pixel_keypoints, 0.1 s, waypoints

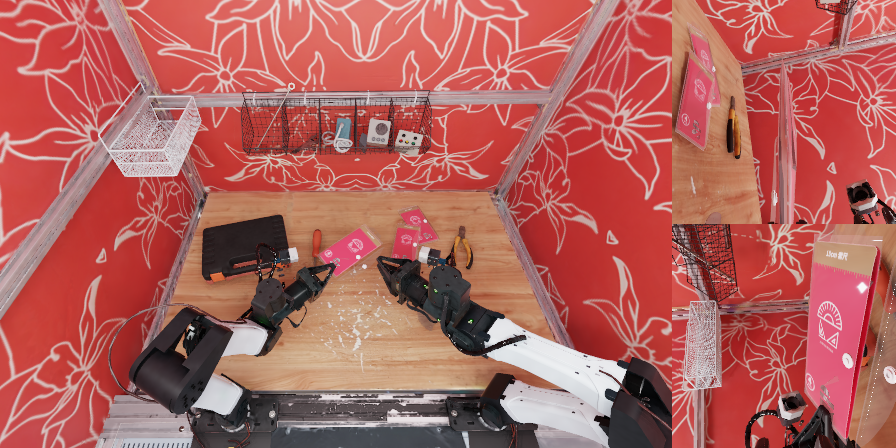R 112 96 754, -63 -45 64, 13 74 66, 22. L -15 116 816, 75 -52 42, 14 -50 -86, 9. Camera 875, -1 -64 -77

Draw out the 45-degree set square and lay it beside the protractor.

R571600543535544525535563534 L457609500495564505494568496
